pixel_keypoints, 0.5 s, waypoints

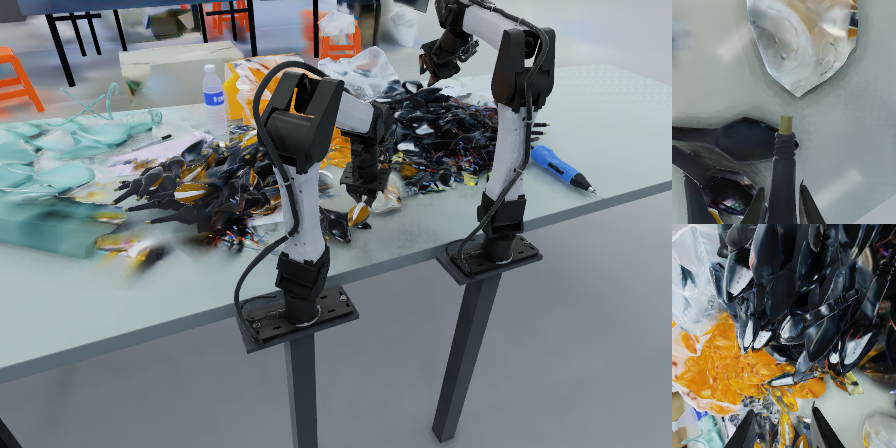R 244 -392 1240, -20 28 94, 47 87 -16, 34. L 69 -53 1085, 7 60 79, 95 20 -24, 20. Camera 678, 1 -81 -59

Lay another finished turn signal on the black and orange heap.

R595252476570286477587310477 L508365479515419490506417484
